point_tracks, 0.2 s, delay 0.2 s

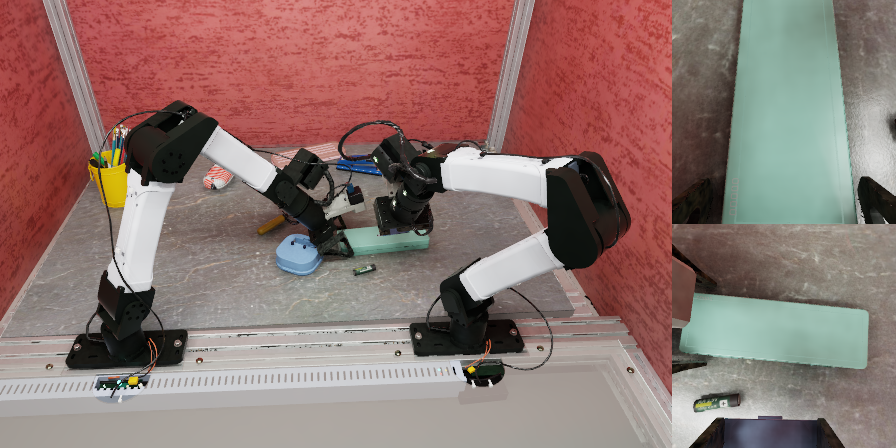R 121 6 1028, -11 38 92, 98 -13 17, 55. L 20 36 1126, 66 51 54, 16 61 -78, 88. Camera 732, 0 -80 -61
0: (410.1, 202.4, 0.918)
1: (377.8, 229.4, 1.021)
2: (412.9, 224.6, 1.034)
10: (308.0, 211.7, 1.061)
11: (349.7, 256.0, 1.084)
12: (341.0, 225.3, 1.168)

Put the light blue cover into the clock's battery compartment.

0: (410.2, 202.4, 0.918)
1: (378.5, 229.3, 1.021)
2: (412.2, 224.7, 1.034)
10: (295.0, 184.3, 1.011)
11: (341.8, 229.4, 1.028)
12: (333.3, 200.3, 1.115)
